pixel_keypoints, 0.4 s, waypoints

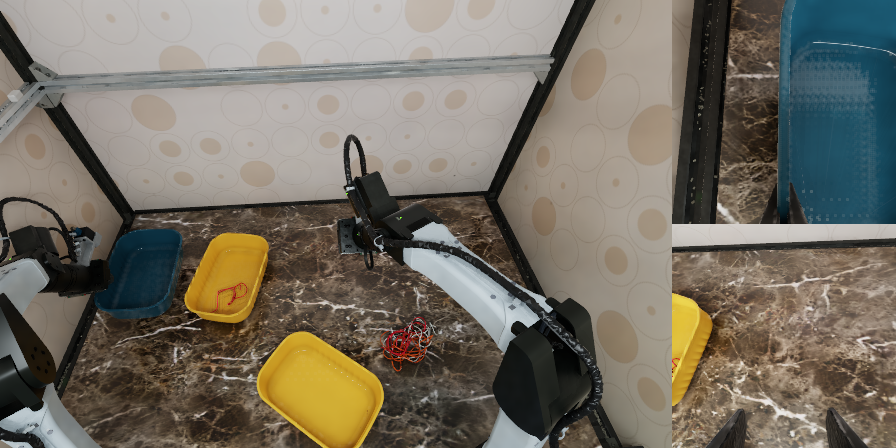R 37 26 757, -24 6 97, 97 -5 25, 52. L -547 132 850, 6 16 98, 99 -17 -3, 4. Camera 808, -1 -66 -76

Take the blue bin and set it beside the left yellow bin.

R536515500500520499534517501 L241592518285590514279593515
